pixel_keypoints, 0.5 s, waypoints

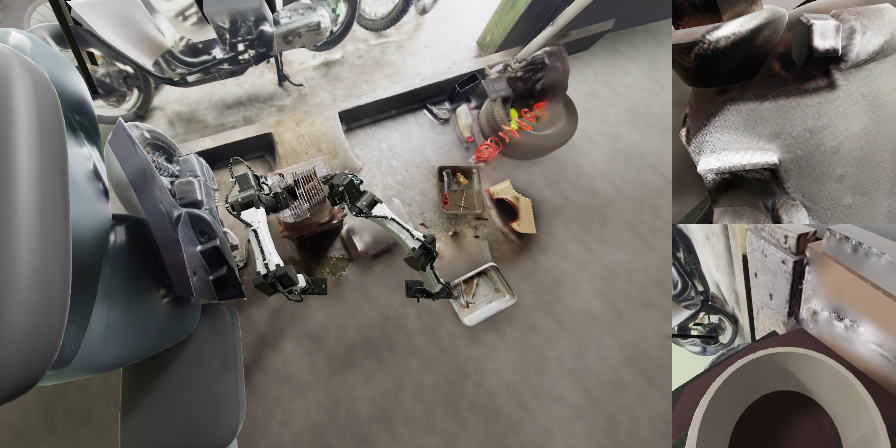R -44 -155 870, -60 -35 71, 27 76 60, 77. L -223 -77 833, 22 -8 97, 91 -34 -24, 83. Camera 1244, -1 -22 -98

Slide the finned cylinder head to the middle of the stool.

R512456492491429494500463503 L428476498456470498433485500
